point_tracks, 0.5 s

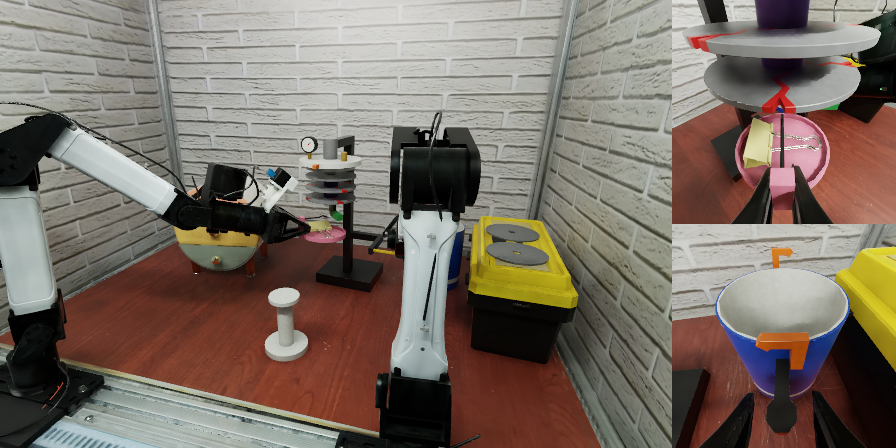R 219 62 859, 42 14 90, 89 15 -44, 45. L -73 7 789, 88 14 46, 41 29 -87, 14. Camera 462, 0 -95 -32
0: (417.5, 245.7, 0.752)
1: (415.2, 247.7, 0.873)
2: (442.4, 252.6, 0.845)
10: (248.0, 219.4, 0.734)
11: (305.2, 229.7, 0.774)
12: (300.1, 225.1, 0.803)

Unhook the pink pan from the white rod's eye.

0: (417.5, 245.6, 0.752)
1: (415.2, 247.7, 0.874)
2: (442.5, 252.6, 0.845)
10: (244.0, 214.8, 0.728)
11: (301.4, 222.2, 0.772)
12: (298.5, 219.6, 0.790)
